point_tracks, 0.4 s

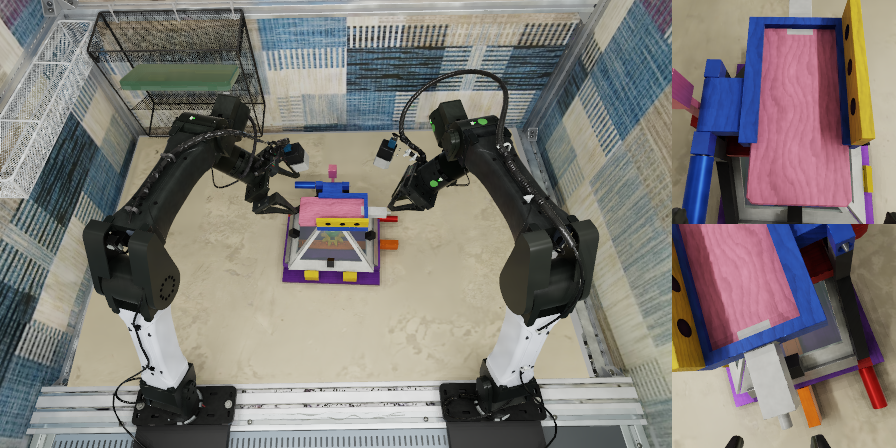R 124 -49 836, -58 40 71, 34 -67 66, 30. L -90 -67 827, 72 35 60, -1 87 -49, 86. Camera 898, -2 -51 -86
0: (439.9, 172.4, 0.751)
1: (392.8, 208.4, 0.820)
2: (398.7, 193.2, 0.852)
10: (242.4, 165.5, 0.754)
11: (290.5, 213.2, 0.801)
12: (294.0, 170.6, 0.853)

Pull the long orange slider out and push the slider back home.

0: (442.4, 170.2, 0.744)
1: (393.4, 203.8, 0.816)
2: (406.0, 195.7, 0.849)
10: (239.3, 165.2, 0.745)
11: (287.5, 214.5, 0.790)
12: (291.4, 171.8, 0.845)
